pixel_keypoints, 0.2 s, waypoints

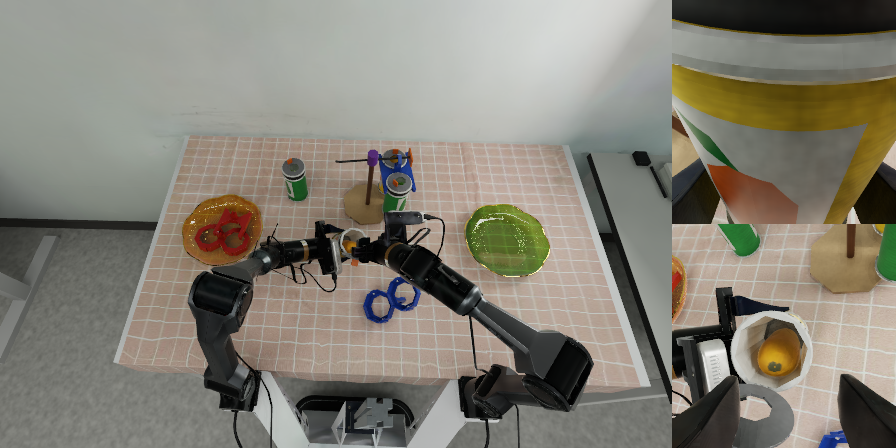R 84 48 858, -28 -12 95, 96 -2 28, 54. L 22 59 1041, 79 -6 61, 14 99 -9, 67. Camera 1034, -1 -49 -87

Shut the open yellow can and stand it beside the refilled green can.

R558544485518524482550520486 L475543496509549502504528509
